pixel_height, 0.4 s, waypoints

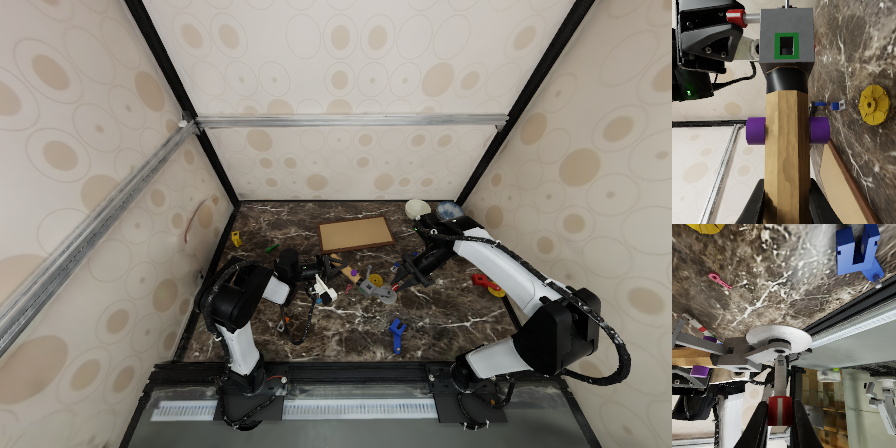R 177 604 264, -61 75 -27, 47 7 -88, 15. L 23 658 353, 98 5 18, -5 100 -1, 28. Camera 799, 0 77 63, 100 0 0

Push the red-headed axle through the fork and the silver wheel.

R396286189500500500485 L343267141500500500472
